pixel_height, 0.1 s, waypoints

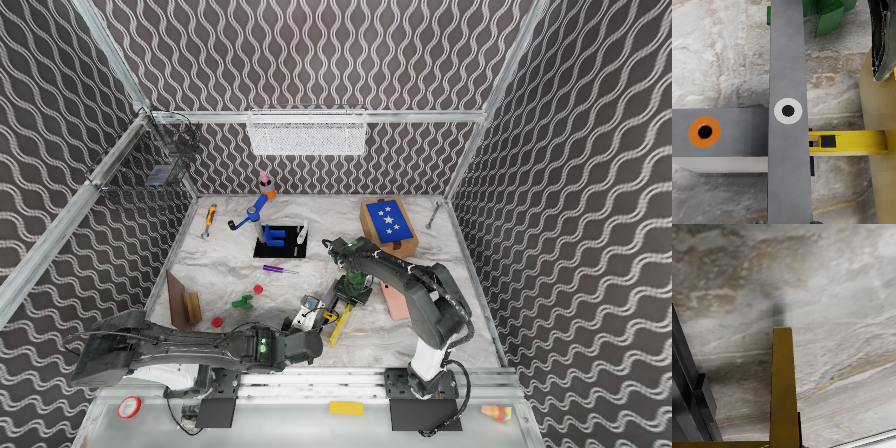R 47 808 304, -9 96 -25, 87 -5 -48, 10. L -64 776 247, 35 68 64, 88 0 -48, 18. Camera 883, 0 79 62, 100 -1 0

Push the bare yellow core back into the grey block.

R350306080503499504490 L313322107499501501491
